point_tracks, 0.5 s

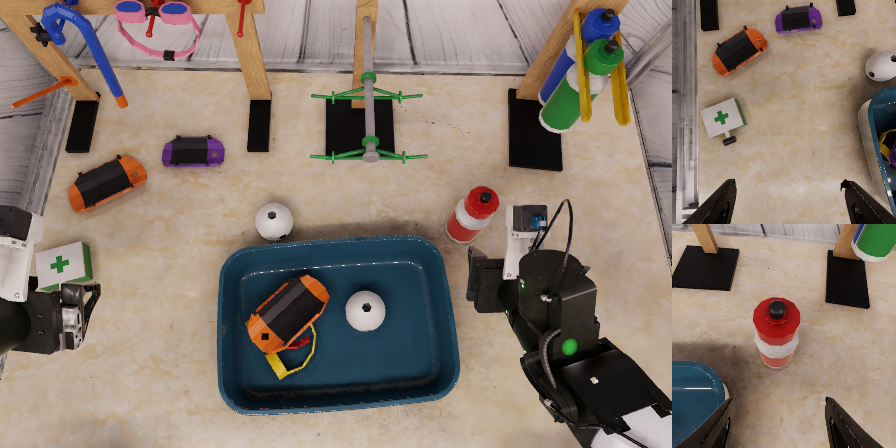R 229 42 637, -1 -49 87, 100 -3 -1, 67. L -329 78 535, 6 -22 97, 99 10 -3, 79. Camera 754, 0 -34 -94
0: (530.1, 309.1, 0.533)
1: (466.7, 254.8, 0.638)
2: (528.1, 252.9, 0.637)
10: (-23.8, 335.6, 0.419)
11: (100.9, 293.4, 0.534)
12: (20.1, 284.8, 0.537)

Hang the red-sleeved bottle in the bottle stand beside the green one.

0: (529.9, 295.1, 0.530)
1: (466.1, 233.1, 0.625)
2: (528.3, 231.8, 0.627)
10: (-23.6, 335.7, 0.419)
11: (101.2, 293.6, 0.534)
12: (20.0, 284.9, 0.537)
